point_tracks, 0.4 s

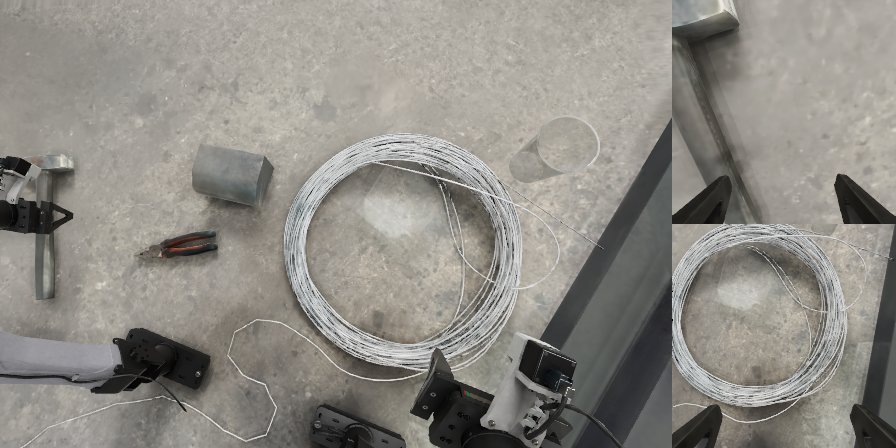R 169 182 372, 22 -34 92, 93 36 -9, 92. L -647 -25 693, 8 -6 99, 99 14 -7, 77. Camera 727, -4 -13 -99
0: (502.2, 482.8, 0.262)
1: (431.0, 354.9, 0.377)
2: (520.3, 392.2, 0.367)
10: (-14.2, 214.7, 0.573)
11: (70.3, 216.1, 0.689)
12: (30.8, 210.2, 0.696)

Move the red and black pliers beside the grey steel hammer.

0: (502.2, 482.9, 0.262)
1: (431.0, 354.9, 0.377)
2: (520.3, 392.2, 0.367)
10: (1.0, 216.1, 0.557)
11: (83.9, 223.3, 0.674)
12: (45.4, 205.2, 0.679)
